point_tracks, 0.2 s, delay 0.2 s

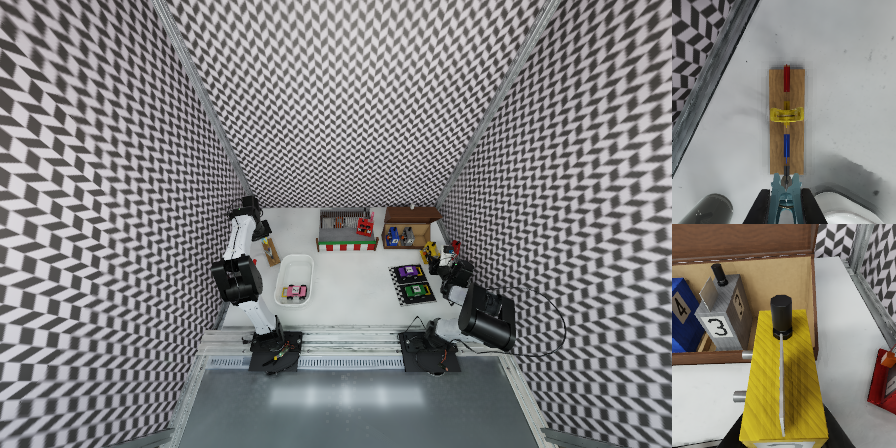R 470 160 902, 0 -46 89, 100 2 2, 34. L -348 57 883, -15 36 92, 88 -37 29, 18. Camera 896, -1 -63 -77
0: (447.1, 274.8, 0.796)
1: (428.4, 257.2, 0.902)
2: (439.5, 257.4, 0.902)
10: (255.7, 227.4, 0.773)
11: (265.9, 234.6, 0.889)
12: (257.8, 237.8, 0.878)

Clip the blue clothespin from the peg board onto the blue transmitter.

0: (448.6, 272.7, 0.790)
1: (433.6, 254.1, 0.893)
2: (437.8, 254.1, 0.893)
10: (255.8, 227.4, 0.773)
11: (265.4, 234.8, 0.888)
12: (258.5, 237.5, 0.879)
